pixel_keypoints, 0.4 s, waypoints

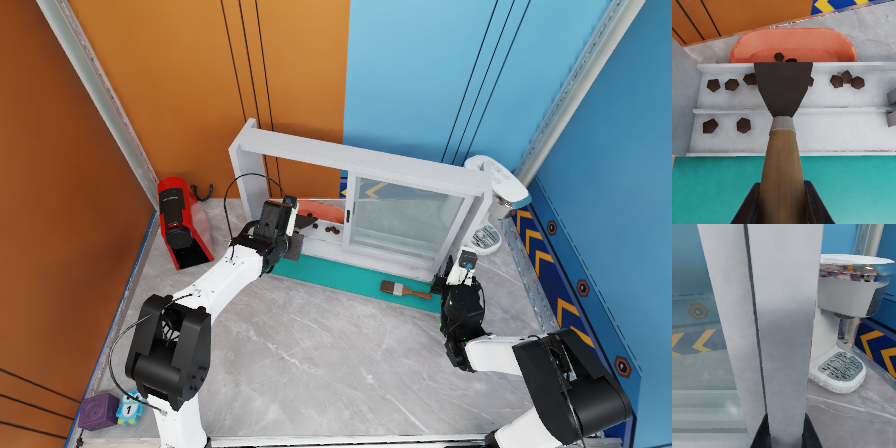R 295 92 882, 24 -69 68, 97 21 -13, 17. L -122 43 932, 14 -5 99, 97 23 -12, 27. Camera 901, 3 -62 -78

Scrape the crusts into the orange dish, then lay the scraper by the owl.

R617616500613553497621556500 L413555442436543451429540448
